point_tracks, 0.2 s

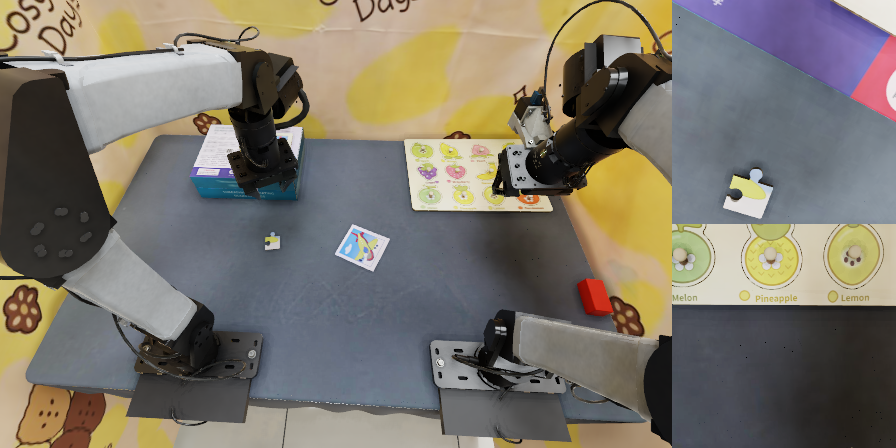R 291 -60 510, 1 23 97, 100 -2 -1, 46. L -124 -63 578, -5 48 88, 91 -35 24, 45. Camera 558, -1 -54 -84
0: (562.8, 155.0, 0.393)
1: (491.6, 188.2, 0.510)
2: (531.9, 187.3, 0.509)
10: (259.1, 145.4, 0.473)
11: (286.4, 184.7, 0.586)
12: (253.4, 195.9, 0.570)

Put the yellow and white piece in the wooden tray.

0: (562.7, 154.9, 0.393)
1: (491.5, 188.1, 0.510)
2: (531.7, 187.3, 0.510)
10: (253.4, 164.6, 0.461)
11: (285.5, 202.0, 0.571)
12: (249.6, 207.0, 0.565)
